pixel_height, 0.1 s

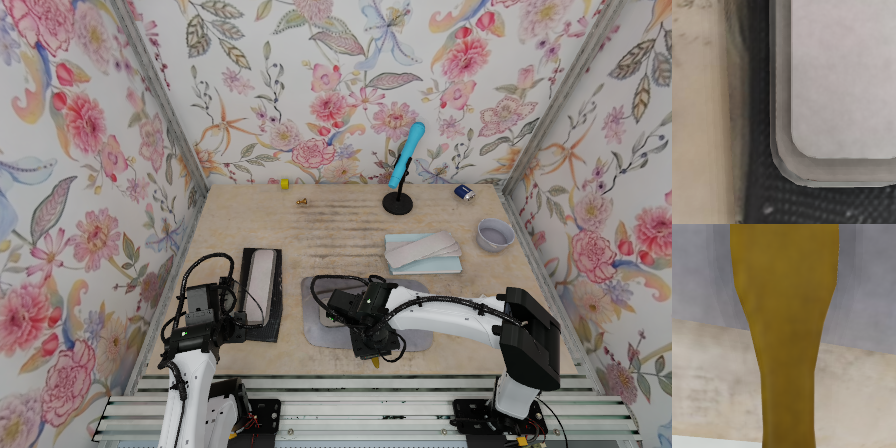R 86 792 250, 6 100 -3, 98 -5 17, 17. L -260 770 315, -1 87 50, 100 0 2, 39. Camera 863, 0 77 64, 100 1 0

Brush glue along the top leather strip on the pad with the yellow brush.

R386348075503500505495 L234323093500500500499
